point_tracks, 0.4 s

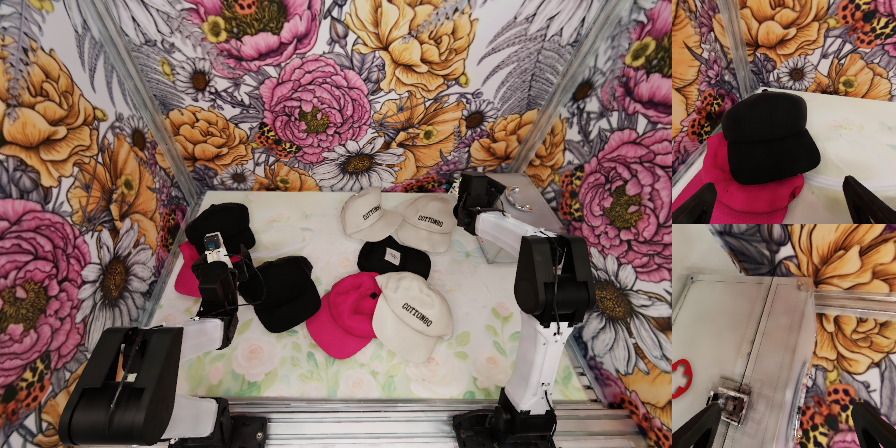R 460 -78 884, 69 -25 68, 26 -79 -56, 93. L -297 77 782, -30 -57 77, 95 -22 21, 93. Camera 795, 0 -64 -76
0: (474.2, 206.5, 0.803)
1: (479.1, 213.1, 0.916)
2: (499.9, 181.6, 0.853)
10: (224.5, 285.9, 0.690)
11: (245.7, 248.0, 0.794)
12: (201.6, 258.2, 0.770)

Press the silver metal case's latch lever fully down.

0: (474.1, 210.9, 0.821)
1: (479.8, 217.3, 0.933)
2: (500.2, 186.7, 0.869)
10: (224.5, 285.8, 0.690)
11: (245.6, 247.9, 0.794)
12: (201.5, 258.1, 0.769)
